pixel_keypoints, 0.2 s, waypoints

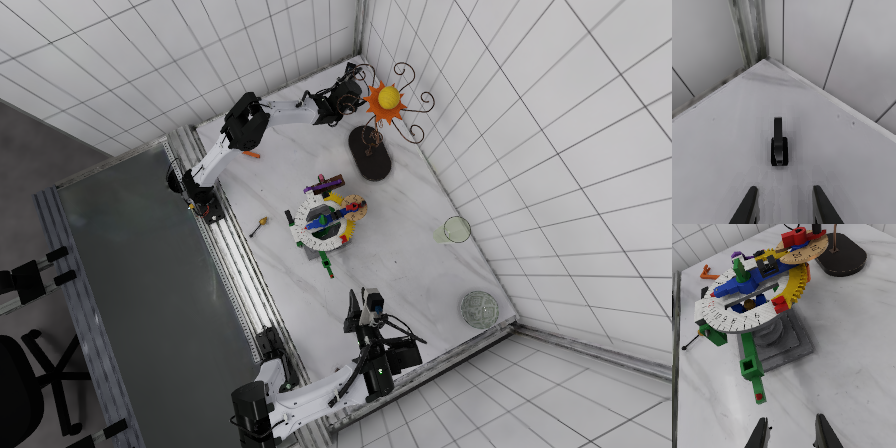R 58 186 747, -19 -74 64, 97 -2 25, 29. L 54 -493 1030, 30 -70 65, 94 34 -7, 33. Camera 976, 0 -17 -98

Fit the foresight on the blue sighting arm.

R534671500514605501529603499 L505319503519299501509295500
